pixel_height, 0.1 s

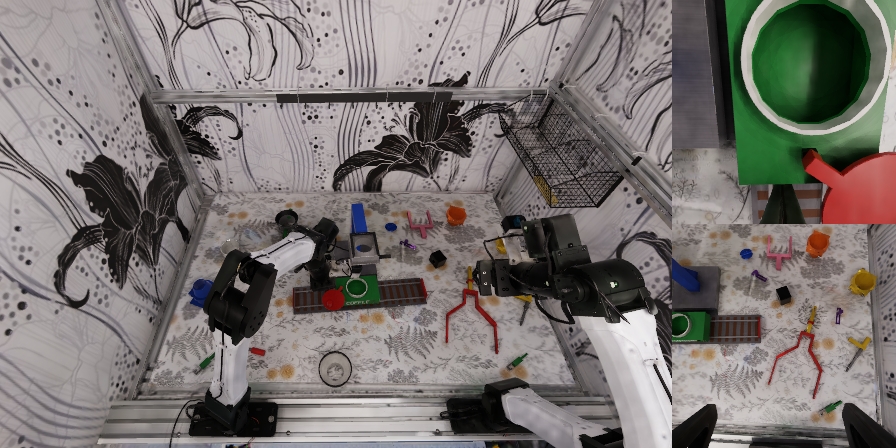R 332 579 342, -3 83 55, 100 0 6, 91. L -26 848 462, 24 97 0, 9 -2 -100, 0. Camera 897, -1 77 64, 100 1 0

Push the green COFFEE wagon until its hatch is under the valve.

R499275318500500500500 L333283054503500499500
